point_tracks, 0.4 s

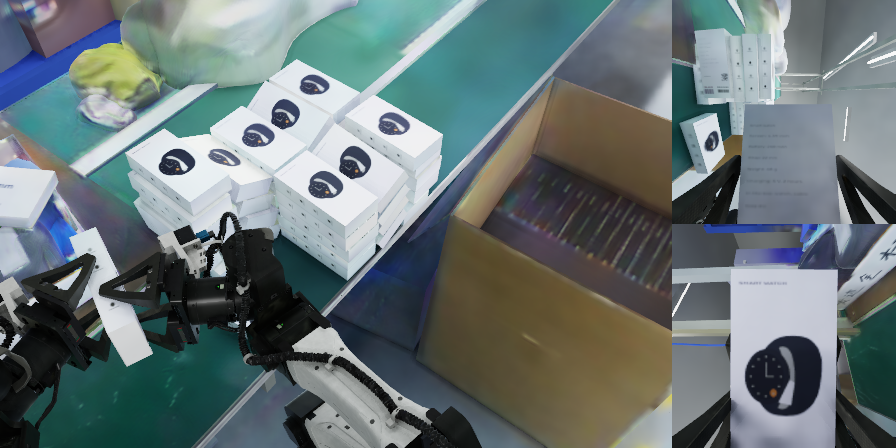R -265 103 754, -100 8 -4, 2 63 77, 79. L -300 78 775, 41 -70 58, -1 -64 -77, 94. Camera 912, -1 -63 -78
0: (218.4, 300.0, 0.759)
1: (108.0, 285.5, 0.716)
2: (131.5, 328.1, 0.793)
10: (31.4, 365.7, 0.706)
11: (83.1, 259.1, 0.732)
12: (111.3, 310.3, 0.819)

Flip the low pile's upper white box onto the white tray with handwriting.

0: (216.9, 301.6, 0.758)
1: (107.2, 291.0, 0.718)
2: (128.5, 329.0, 0.786)
10: (31.4, 365.8, 0.706)
11: (83.2, 259.2, 0.731)
12: (111.2, 310.3, 0.819)
